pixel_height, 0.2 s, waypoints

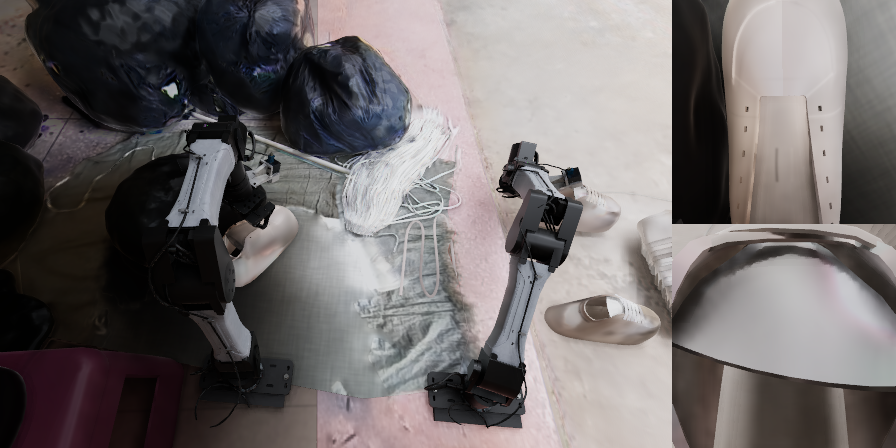R 619 800 566, 87 49 -5, -8 3 -100, 77. L -199 680 447, 2 100 2, 79 0 -62, 94. Camera 844, 1 85 53, 100 -1 0

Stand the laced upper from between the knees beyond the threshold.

R551209025494500503518 L249215162499500500501
